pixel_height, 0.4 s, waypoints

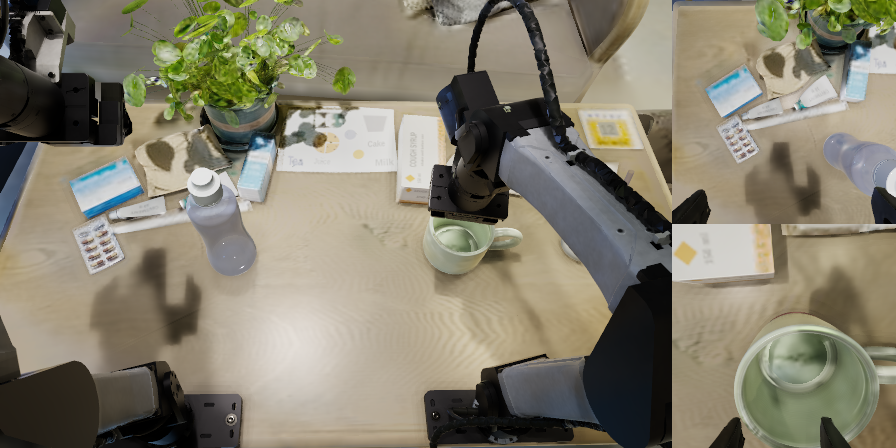R 181 602 351, 5 98 20, 99 -1 -16, 43. L -281 412 351, -2 87 49, 100 2 2, 93. Camera 723, 1 88 48, 100 -1 0

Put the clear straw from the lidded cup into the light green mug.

R592198187551507469501 L082126312
